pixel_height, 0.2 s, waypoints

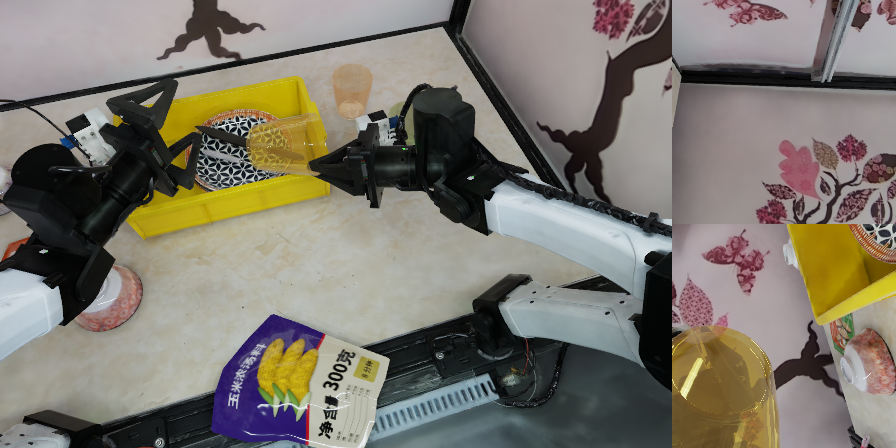R -25 505 383, -96 23 17, 19 95 -24, 4. L -202 430 407, 44 -2 90, -3 -100 -1, 91. Camera 711, 0 87 50, 100 0 0

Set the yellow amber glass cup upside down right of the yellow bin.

R305157242521488518496 L181117280500500500501
